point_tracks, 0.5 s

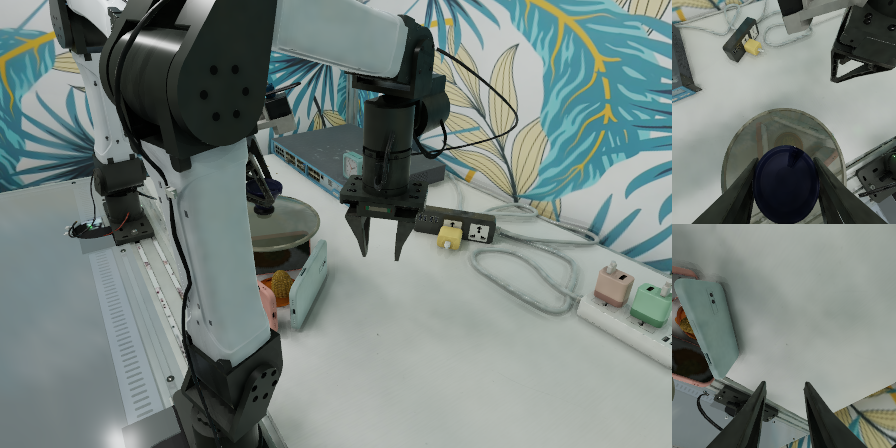R 61 32 565, 1 88 48, 96 12 -24, 38. L -102 -50 613, 64 63 44, 12 48 -87, 54. Camera 432, 0 -88 -48
0: (386.3, 163.0, 0.507)
1: (360.5, 245.1, 0.572)
2: (403.7, 251.1, 0.558)
10: (200.7, 129.2, 0.560)
11: (264.9, 200.6, 0.580)
12: (266.2, 179.5, 0.645)

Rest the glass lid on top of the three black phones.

0: (386.1, 163.0, 0.508)
1: (360.5, 245.1, 0.572)
2: (403.7, 251.1, 0.558)
10: (200.9, 138.3, 0.555)
11: (271.1, 198.2, 0.593)
12: (270.6, 188.5, 0.622)
